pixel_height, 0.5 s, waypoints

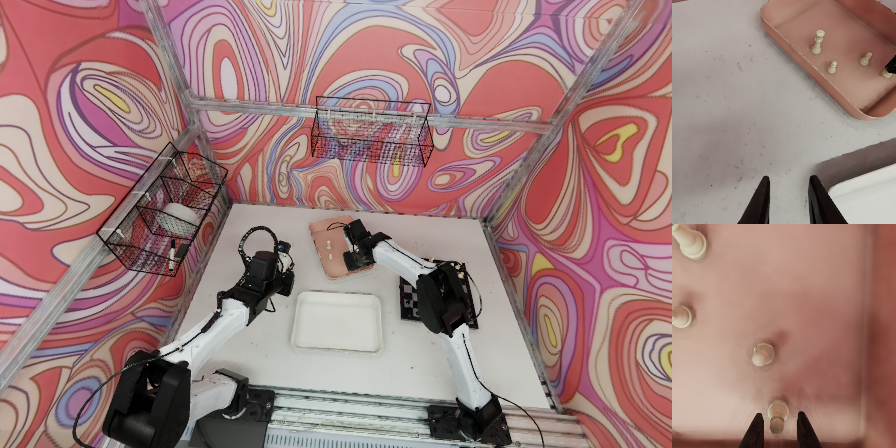R 87 848 545, -14 92 36, 94 0 35, 20. L -133 748 440, 24 66 71, 95 0 -32, 22. Camera 882, 2 76 65, 100 -3 0

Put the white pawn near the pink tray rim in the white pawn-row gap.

R354264027500501500499 L287273134500501500501
